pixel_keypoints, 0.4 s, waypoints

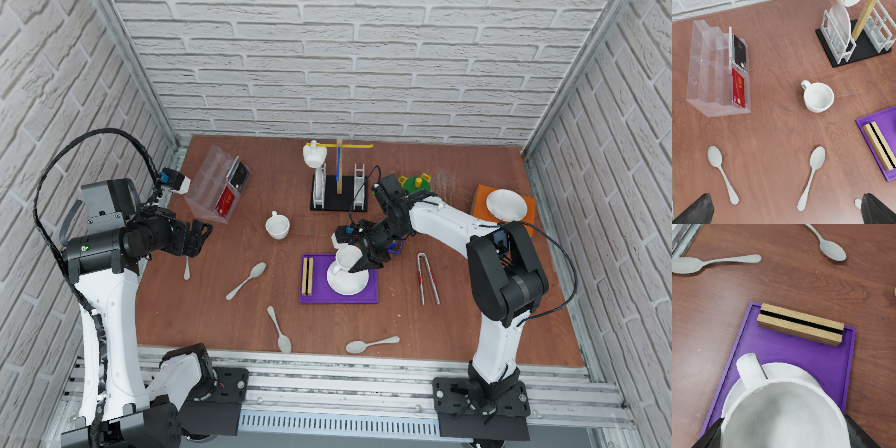R 34 81 927, -68 52 52, -26 -83 50, 65. L -294 -2 767, 24 -19 95, 94 29 -18, 84. Camera 932, -1 -54 -84

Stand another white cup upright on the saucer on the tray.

R549513496518572497508531493 L312519500378511499331487501
